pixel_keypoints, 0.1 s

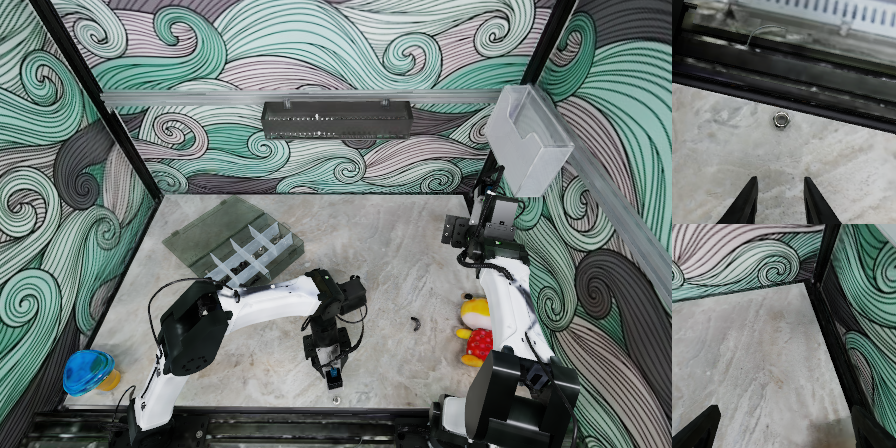R 325 12 799, 16 -17 97, 98 16 -14, 92. L -10 340 765, 12 92 36, -98 18 -12, 33. Camera 866, -1 -64 -76

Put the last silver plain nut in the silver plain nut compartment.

R647523500 L491665499485734492510726494
